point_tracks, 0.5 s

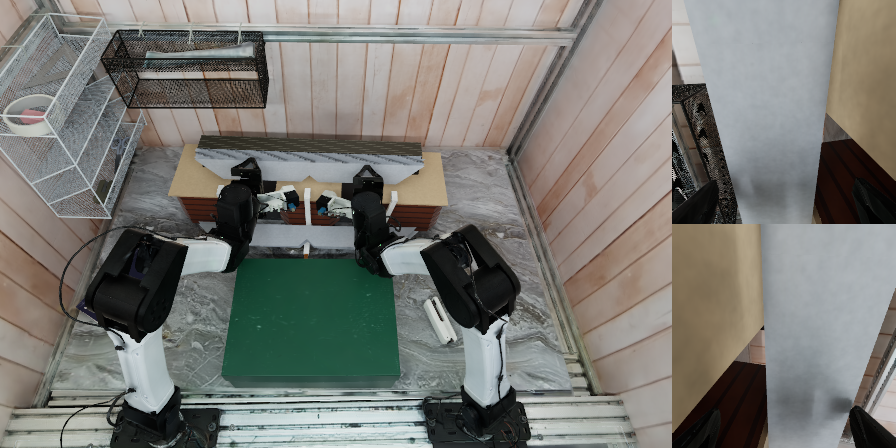R 74 -95 979, 4 -71 70, -2 -70 -71, 90. L -196 -111 974, 3 -71 70, -3 70 71, 89. Camera 898, 1 -56 -83
0: (367.3, 219.6, 0.895)
1: (365.8, 201.6, 1.018)
2: (367.6, 166.3, 0.940)
10: (244.7, 212.3, 0.889)
11: (256.7, 194.9, 1.013)
12: (251.5, 159.2, 0.935)

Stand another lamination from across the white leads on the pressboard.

0: (367.8, 219.5, 0.834)
1: (364.9, 210.7, 0.962)
2: (367.6, 171.5, 0.907)
10: (238.0, 213.6, 0.836)
11: (251.6, 206.5, 0.965)
12: (248.4, 166.7, 0.910)
